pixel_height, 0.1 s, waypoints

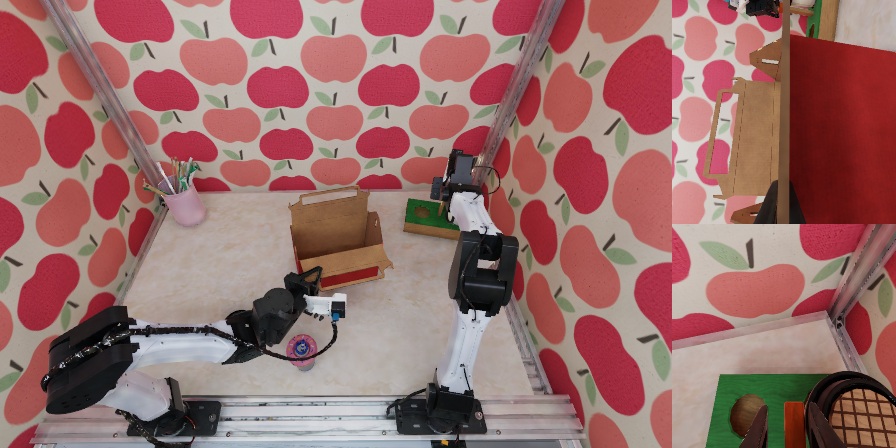R 327 689 722, 18 63 76, 97 0 -23, 27. L -56 670 416, 48 17 86, 1 98 -20, 3. Camera 861, -1 76 65, 100 2 0

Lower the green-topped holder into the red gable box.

R446191163499500500501 L318268195503501492497
